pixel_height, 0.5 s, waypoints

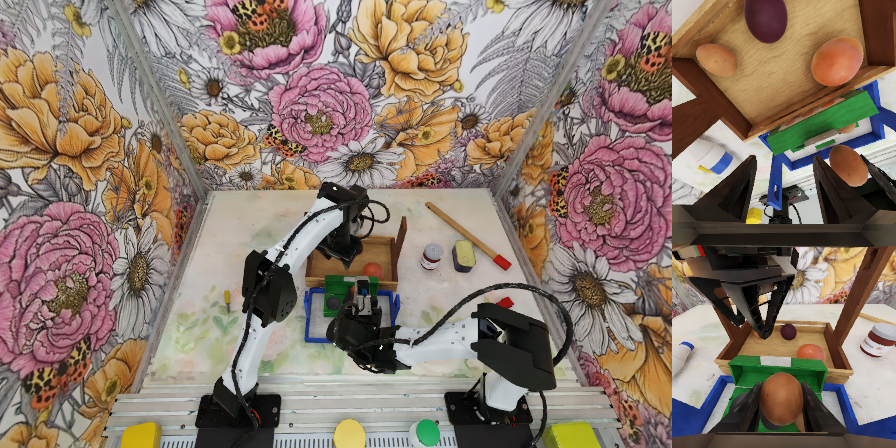R 59 768 382, -4 29 96, 100 2 3, 41. L 8 743 467, 1 100 -4, 85 -3 -53, 58. Camera 889, 0 78 63, 100 0 0

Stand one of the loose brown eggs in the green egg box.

R351295091501508503497 L338252133514575515499
